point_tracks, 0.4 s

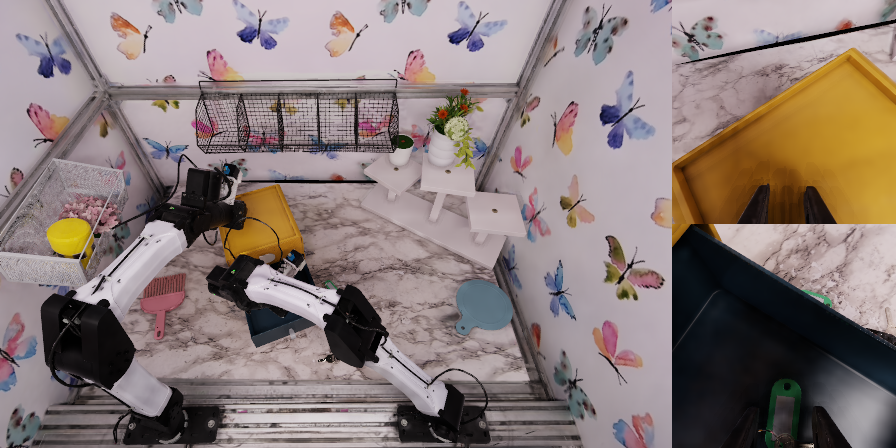R -117 180 863, 36 16 92, 80 45 -40, 33. L -251 -36 867, 18 -12 98, 97 20 -15, 21. Camera 893, 0 -62 -78
0: (265.0, 295.2, 0.753)
1: (283.2, 288.3, 0.874)
2: (298.6, 299.3, 0.853)
10: (214.8, 214.4, 0.750)
11: (246.6, 211.5, 0.864)
12: (232.2, 208.5, 0.870)

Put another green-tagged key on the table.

0: (267.7, 294.6, 0.758)
1: (283.7, 286.8, 0.880)
2: (301.2, 299.4, 0.857)
10: (215.3, 221.6, 0.761)
11: (245.9, 221.9, 0.876)
12: (232.0, 218.9, 0.882)
